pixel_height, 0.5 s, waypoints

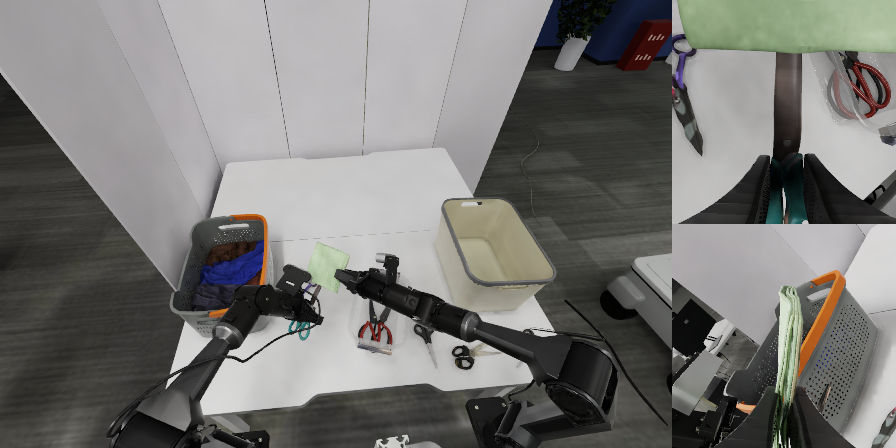R 0 622 416, -83 17 54, 46 75 48, 6. L -93 715 373, 36 86 36, 83 -13 -54, 18. Camera 936, -2 73 69, 100 3 0

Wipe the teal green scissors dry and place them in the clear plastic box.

R341275315500500502494 L309305227504503500482
